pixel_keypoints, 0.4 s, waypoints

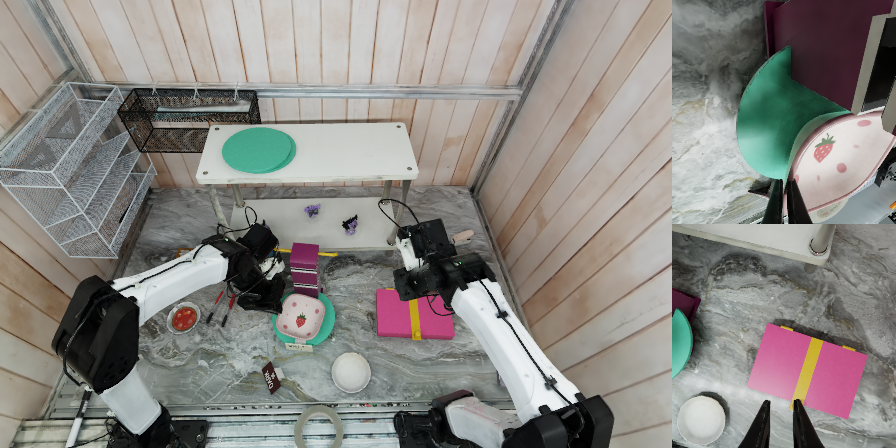R 162 133 786, -12 22 97, 97 -20 17, 17. L -141 206 842, 36 65 67, 92 -14 -36, 3. Camera 882, 1 -63 -78

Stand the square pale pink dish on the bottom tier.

R591582500563590499580584500 L418584499446624500441624497
